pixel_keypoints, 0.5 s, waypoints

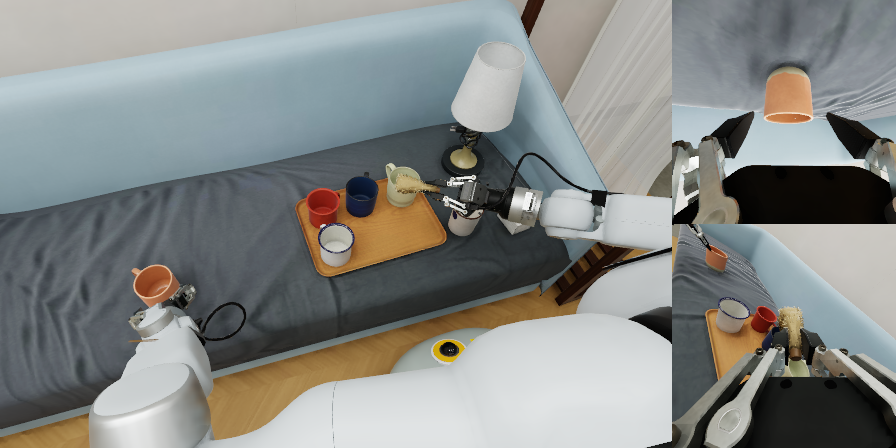R 205 -84 945, -88 -22 43, 23 -97 -2, 19. L -401 169 942, -44 -12 89, -81 49 -33, 97. Camera 974, 0 -55 -84

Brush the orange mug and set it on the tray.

R641461500587452500589439500 L328619577301619568347578569
